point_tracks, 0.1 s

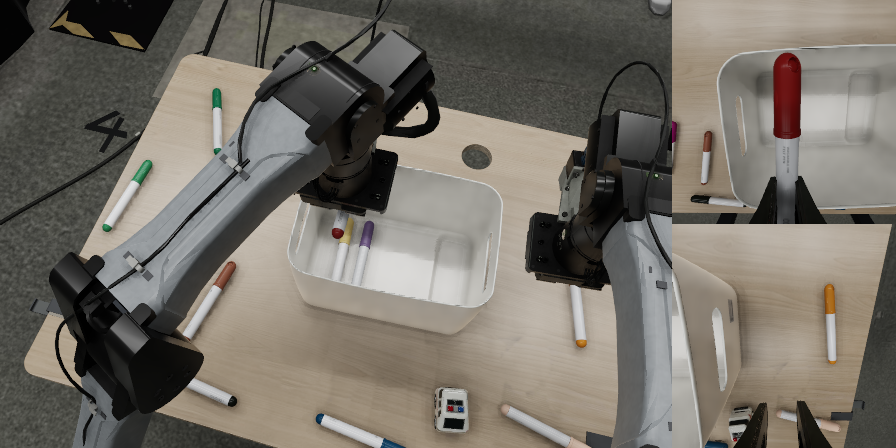R 258 50 695, 5 28 96, 98 16 -9, 22. L 13 -30 688, 6 27 96, 97 22 -12, 13. Camera 807, 0 -46 -89
0: (591.7, 240.4, 0.580)
1: (536.1, 263.4, 0.697)
2: (572.1, 269.4, 0.693)
10: (342.4, 160.1, 0.572)
11: (361.0, 201.2, 0.686)
12: (333.4, 195.1, 0.689)

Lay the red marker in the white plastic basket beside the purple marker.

0: (636.8, 274.5, 0.600)
1: (574.5, 288.8, 0.717)
2: (609.0, 292.2, 0.715)
10: (386.2, 182.1, 0.551)
11: (393.2, 211.6, 0.668)
12: (375.9, 208.1, 0.670)
